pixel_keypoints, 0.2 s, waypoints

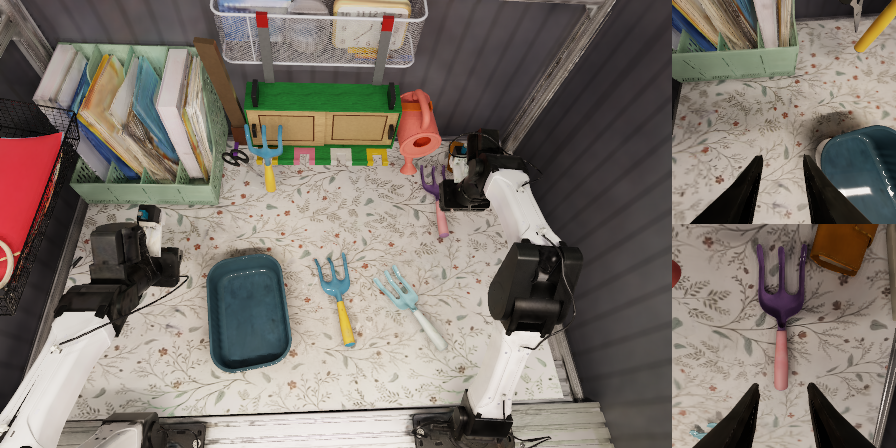R 283 -50 963, -6 20 98, 100 0 6, 47. L -343 63 804, -1 -22 98, 100 7 2, 44. Camera 908, 5 -46 -89

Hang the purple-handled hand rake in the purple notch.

R634448518599477510629478513 L304576500350548500315544500
